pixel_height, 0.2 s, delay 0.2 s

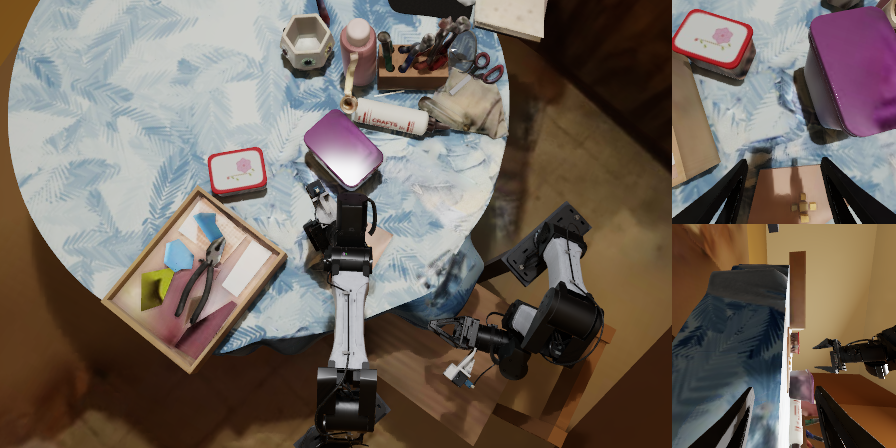R 211 1375 29, -96 10 26, -8 -100 5, 60. L -24 1274 260, -27 81 52, 87 -3 49, 73. Camera 1387, -1 98 18, 100 1 0

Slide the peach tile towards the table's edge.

R434325013499501501499 L335219075488494499499
